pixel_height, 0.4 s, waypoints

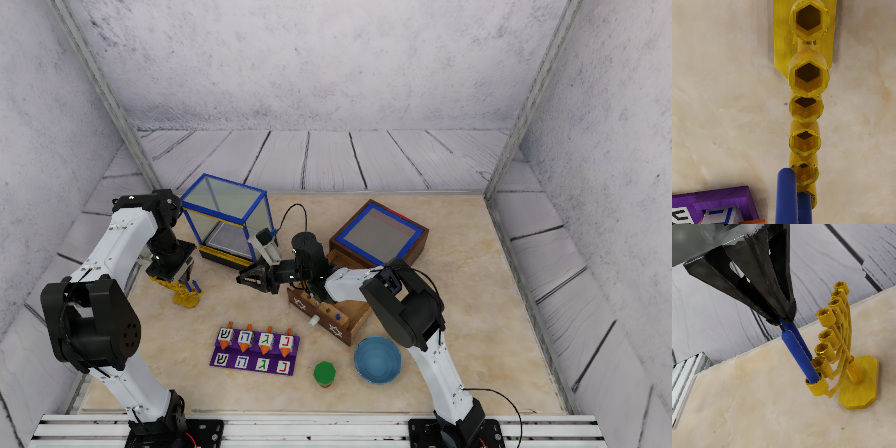R -229 733 460, -99 11 -6, 0 47 88, 28. L -374 736 453, 0 100 -4, 30 3 95, 8. Camera 879, 0 76 65, 100 0 0

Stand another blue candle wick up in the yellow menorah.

R243276147501500500501 L184278144503501500495
